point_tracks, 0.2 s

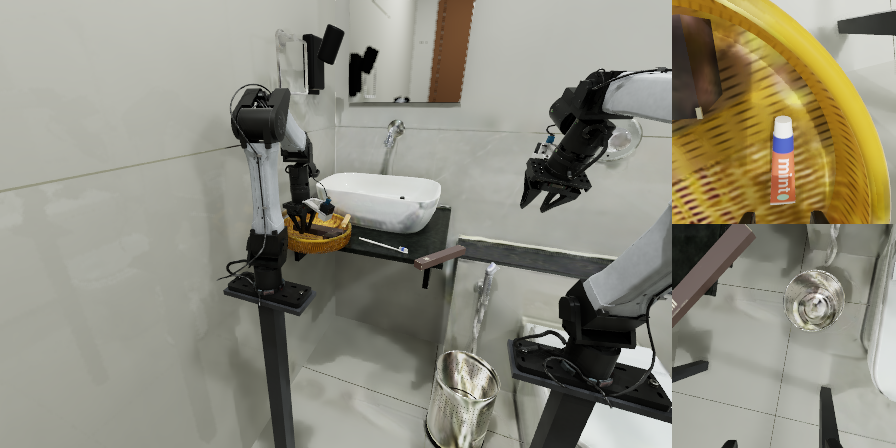R 426 -41 645, -6 68 73, 96 24 -14, 39. L -99 15 932, 6 95 32, -60 29 -74, 26. Camera 429, 0 -93 -38
0: (569.9, 158.0, 0.557)
1: (520.0, 201.6, 0.649)
2: (549.0, 207.9, 0.641)
10: (300.3, 190.8, 0.894)
11: (299.0, 231.0, 0.915)
12: (309.1, 226.6, 0.949)

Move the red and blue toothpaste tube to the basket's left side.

0: (569.9, 157.9, 0.557)
1: (519.8, 201.5, 0.649)
2: (549.2, 207.9, 0.641)
10: (301.1, 196.5, 0.898)
11: (299.8, 236.4, 0.919)
12: (309.8, 231.8, 0.953)
